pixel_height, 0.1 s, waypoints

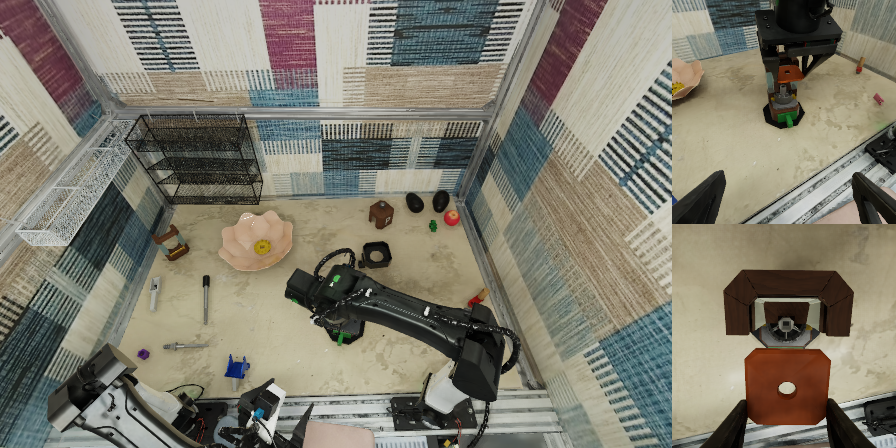R 3 730 309, 6 96 26, 97 0 -24, 55. L -103 703 134, 46 33 83, 87 1 -49, 90. Camera 893, -1 77 64, 100 1 0

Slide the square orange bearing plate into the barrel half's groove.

R341316163499500501490 L289398190501500501499
